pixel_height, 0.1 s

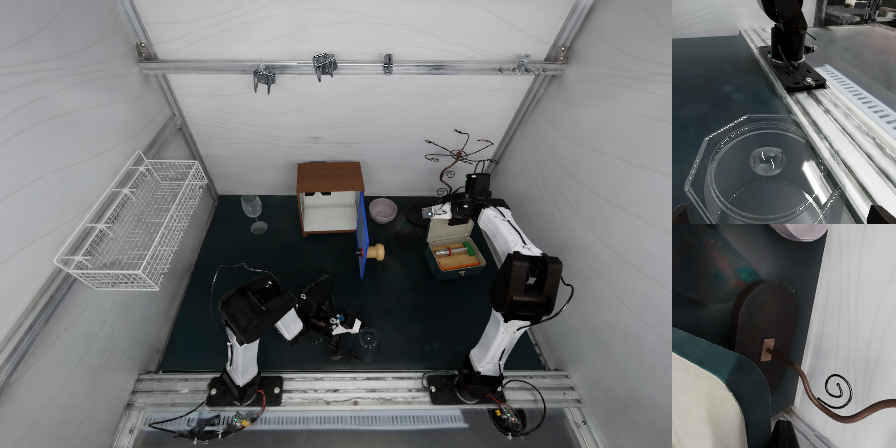R 384 697 653, -12 73 67, -15 -68 72, 0. L 84 833 245, 91 22 -34, -34 -2 -94, 94. Camera 883, 1 77 64, 100 -1 0

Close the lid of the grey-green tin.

R451225178485500499500 L367341056503499497501
